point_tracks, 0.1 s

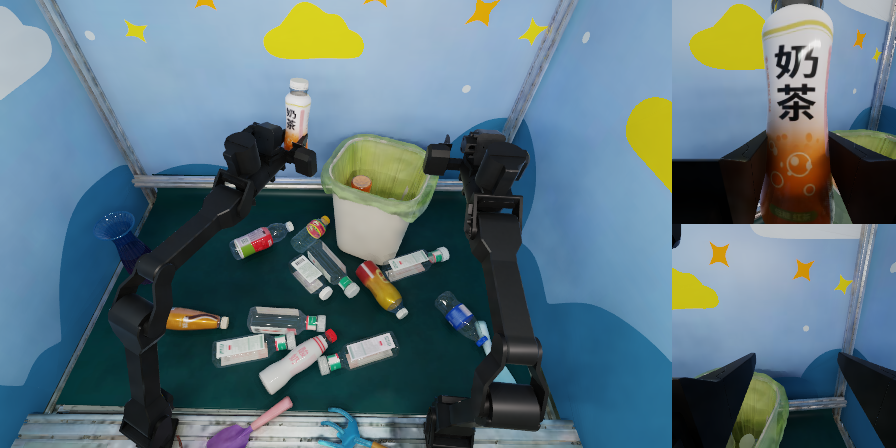R 272 -170 717, 9 -75 65, 100 8 -5, 79. L -95 -209 813, 47 -70 54, 88 36 -29, 39. Camera 889, 1 -65 -76
0: (478.6, 180.3, 0.638)
1: (443.8, 139.8, 0.719)
2: (492.6, 142.9, 0.714)
10: (265.6, 165.9, 0.748)
11: (306.1, 138.4, 0.804)
12: (284.7, 131.2, 0.822)

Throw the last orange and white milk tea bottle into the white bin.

0: (478.5, 180.3, 0.638)
1: (443.8, 139.7, 0.719)
2: (492.6, 142.9, 0.714)
10: (292.7, 167.7, 0.773)
11: (325.8, 136.2, 0.823)
12: (318.8, 133.4, 0.830)
